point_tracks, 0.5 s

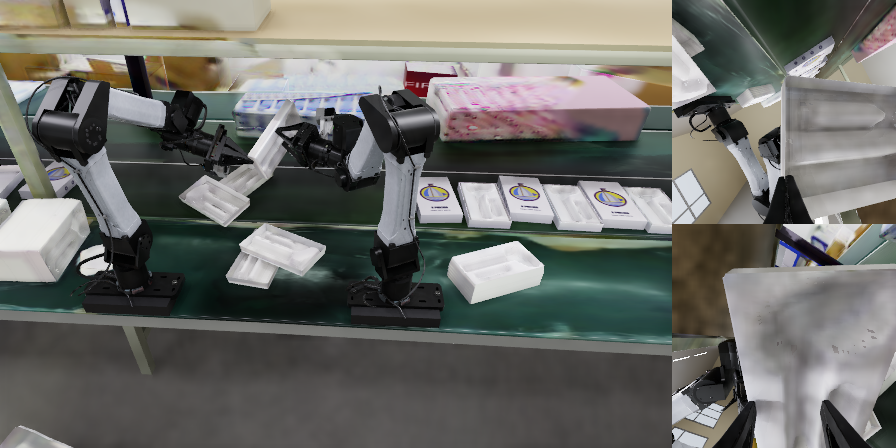R -126 -209 1119, -86 -35 38, 19 46 87, 49. L -207 -152 1094, 94 31 18, 22 -89 40, 2. Camera 710, 0 -81 -59
0: (326.0, 152.5, 1.073)
1: (279.8, 128.8, 1.089)
2: (288.0, 146.6, 1.149)
10: (198.7, 142.9, 1.073)
11: (250.1, 156.2, 1.099)
12: (247.3, 164.0, 1.090)

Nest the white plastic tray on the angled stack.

0: (323.1, 147.6, 1.072)
1: (277.3, 123.7, 1.088)
2: (285.2, 140.0, 1.144)
10: (199.1, 143.1, 1.073)
11: (250.3, 156.9, 1.097)
12: (247.7, 164.0, 1.089)
